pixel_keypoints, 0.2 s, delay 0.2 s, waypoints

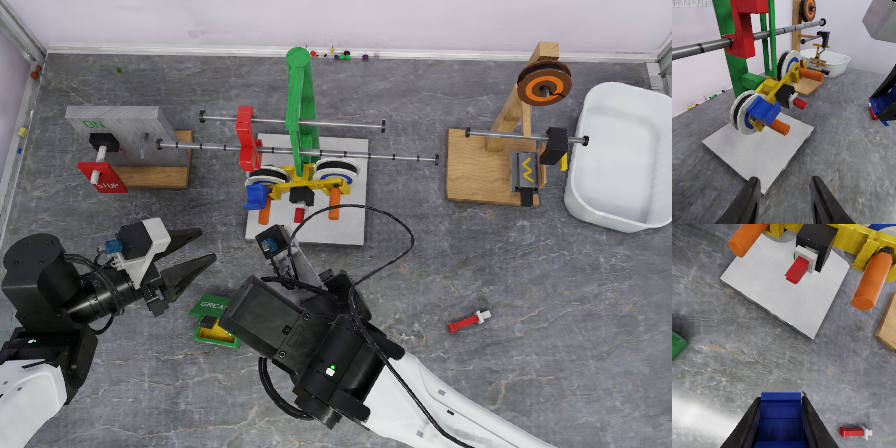R -21 78 668, -3 -29 96, 86 -49 -12, 24. L -176 29 684, 83 -41 38, 52 80 -29, 36. Camera 817, 0 -33 -94

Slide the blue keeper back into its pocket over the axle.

R477635421467503381496491371 L274594500374557501357509499
